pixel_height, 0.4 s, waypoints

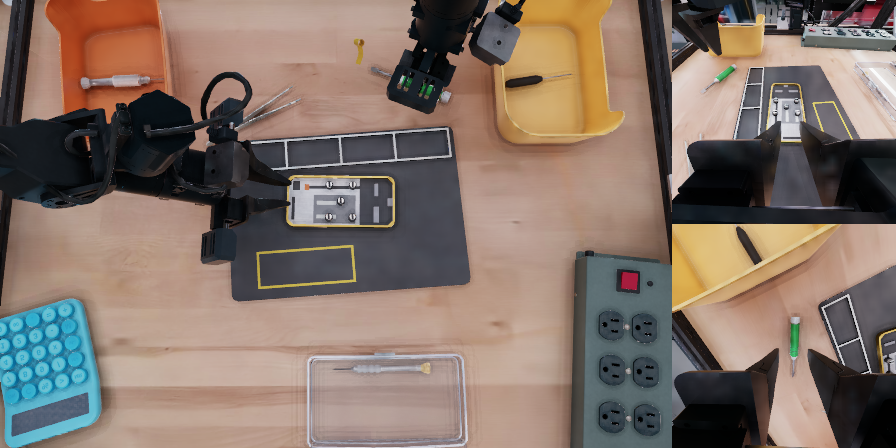R 112 631 323, 4 100 -1, -40 1 -92, 33. L -71 638 163, 82 57 -2, -2 -1 -100, 21. Camera 699, -1 98 19, 100 1 0

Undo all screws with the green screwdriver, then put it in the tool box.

R427069057499501500501 L284194052500500500499
